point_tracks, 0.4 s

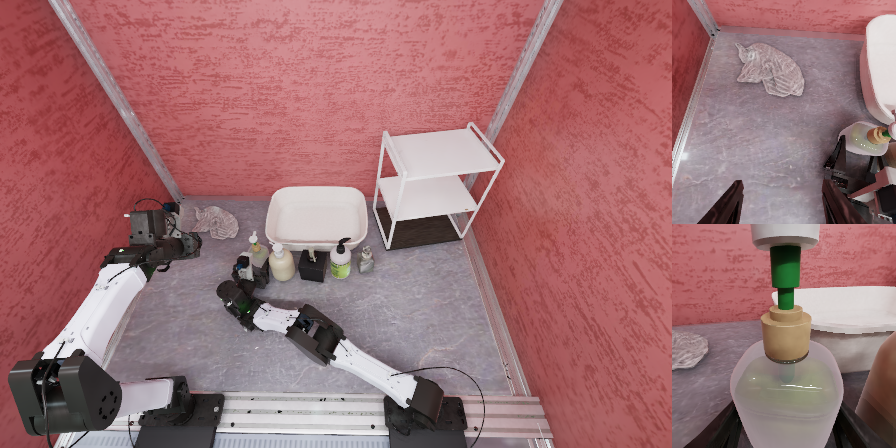R -266 121 1012, 20 -75 63, 98 15 -13, 64. L -416 53 835, -5 -8 100, 100 -7 4, 56. Camera 898, 0 -64 -77
0: (244.3, 290.8, 0.935)
1: (246.6, 257.5, 1.017)
2: (269.9, 261.6, 1.006)
10: (165.9, 250.0, 0.715)
11: (202.0, 241.8, 0.836)
12: (174.5, 243.7, 0.833)

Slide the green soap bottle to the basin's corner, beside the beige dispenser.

0: (244.3, 290.8, 0.935)
1: (252.2, 258.4, 1.014)
2: (264.2, 260.6, 1.009)
10: (164.9, 248.4, 0.712)
11: (201.5, 240.0, 0.833)
12: (174.0, 241.5, 0.830)
